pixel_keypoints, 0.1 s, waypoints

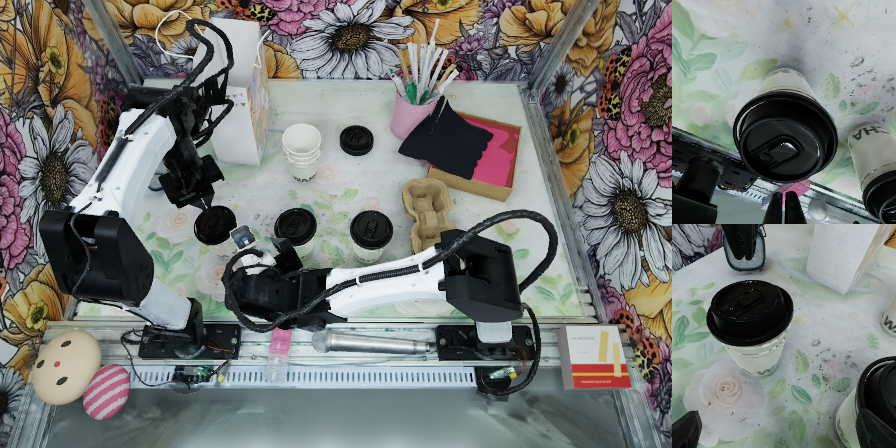R -163 62 810, -47 -43 77, 83 -51 23, 94. L -256 -36 813, 5 57 82, 85 -46 26, 5. Camera 889, 2 -46 -89

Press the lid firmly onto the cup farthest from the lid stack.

R416606546367568524421525528 L349411499378470499364479497
